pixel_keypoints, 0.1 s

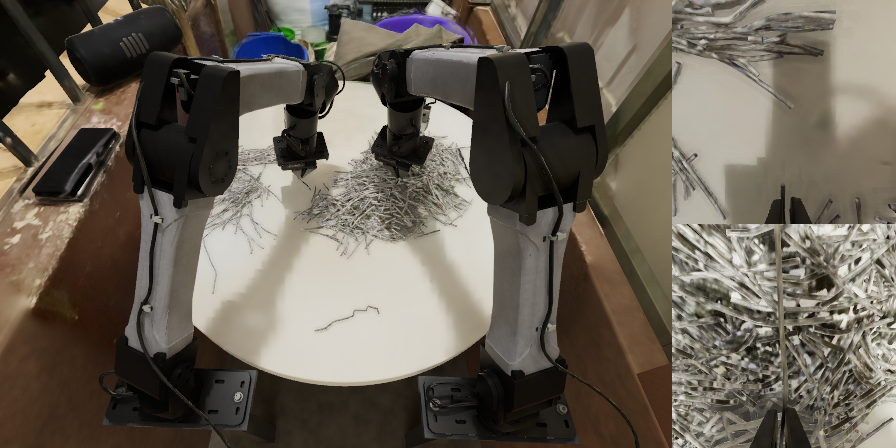R 134 -106 702, 13 46 88, 89 34 -31, 6. L -78 -112 746, -11 45 89, 96 -17 21, 6. Camera 578, -2 -58 -81

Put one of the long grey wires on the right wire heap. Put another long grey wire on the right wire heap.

R566359505554414509572422505 L463351467470405477462405482
